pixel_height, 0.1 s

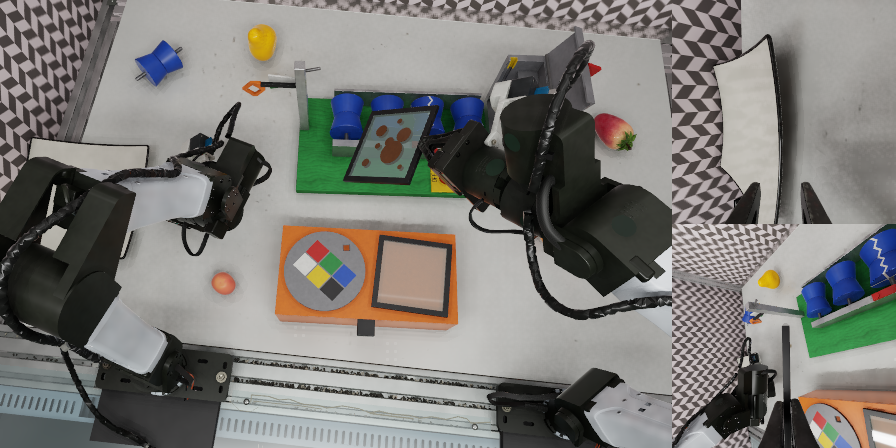R 122 530 291, -50 58 65, 63 75 -19, 5. L -289 751 310, -75 57 33, 60 80 -3, 26. Camera 799, 1 94 33, 100 -1 0

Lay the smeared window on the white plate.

R430146269500500500495 L155201048498500502499
